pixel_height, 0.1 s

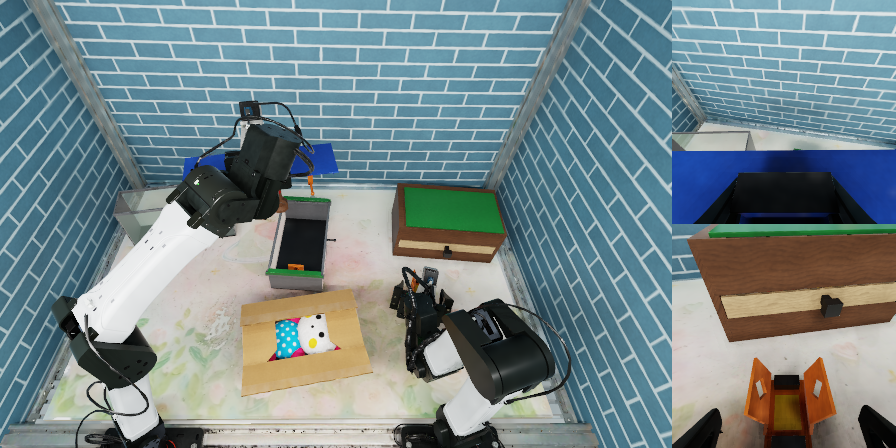R 236 821 470, 24 35 90, 97 0 -26, 94. L -132 446 531, -17 34 92, 98 -1 18, 56. Camera 875, 2 77 64, 100 -2 0

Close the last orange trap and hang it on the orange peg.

R421289054501500500501 L259156429500500500458
